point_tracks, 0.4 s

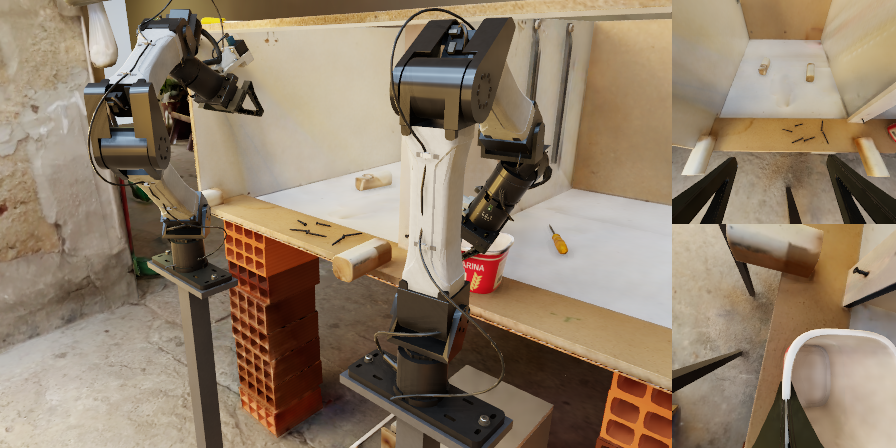R 210 53 877, -31 70 64, 55 -42 72, 3. L -193 -242 1080, 58 33 74, 72 21 -66, 92. Camera 428, -1 -94 -33
0: (493.8, 204.1, 0.800)
1: (456.0, 258.2, 0.869)
2: (461.0, 252.0, 0.885)
10: (200.2, 78.7, 0.991)
11: (261.1, 111.3, 1.043)
12: (229.0, 108.0, 1.117)

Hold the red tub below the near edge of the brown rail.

0: (490.2, 171.3, 0.792)
1: (451.9, 224.7, 0.869)
2: (456.5, 219.1, 0.882)
